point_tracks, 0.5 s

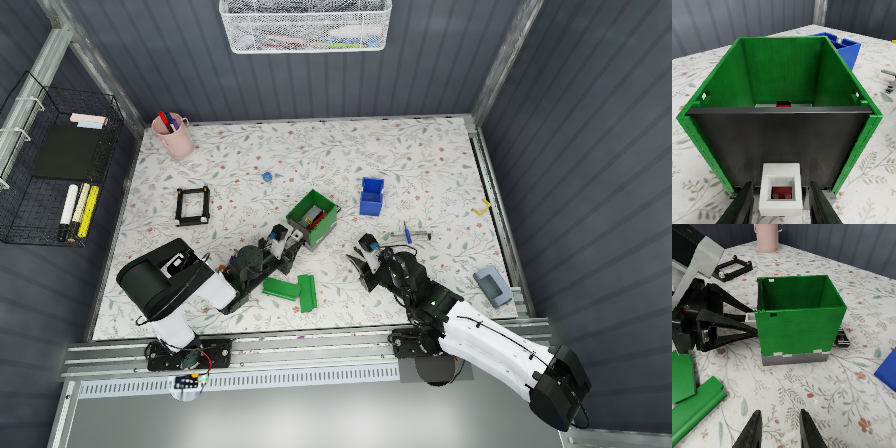R 46 75 902, -67 -40 62, 69 -65 33, 26. L -112 40 992, 59 -54 60, 79 56 -27, 36. Camera 965, 0 -46 -89
0: (391.7, 277.8, 0.827)
1: (348.2, 260.4, 0.894)
2: (360.6, 248.0, 0.909)
10: (263.7, 265.8, 0.920)
11: (302.9, 244.7, 0.984)
12: (287.3, 233.0, 0.999)

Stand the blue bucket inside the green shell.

0: (387.4, 249.5, 0.810)
1: (349.5, 242.8, 0.901)
2: (360.4, 228.0, 0.909)
10: (246.5, 276.7, 0.873)
11: (289.0, 253.4, 0.935)
12: (272.6, 240.8, 0.950)
